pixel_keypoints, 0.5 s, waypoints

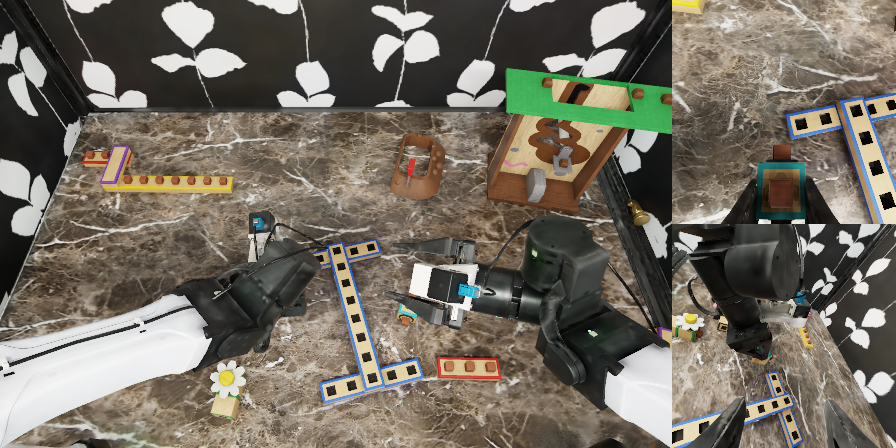R 79 60 550, -91 -15 38, 19 -98 7, 56. L -88 86 689, 6 -14 99, 99 -8 -7, 31. Camera 712, -1 -53 -85

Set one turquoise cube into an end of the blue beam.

R648592517546569521566492487 L419560436466560435455567439
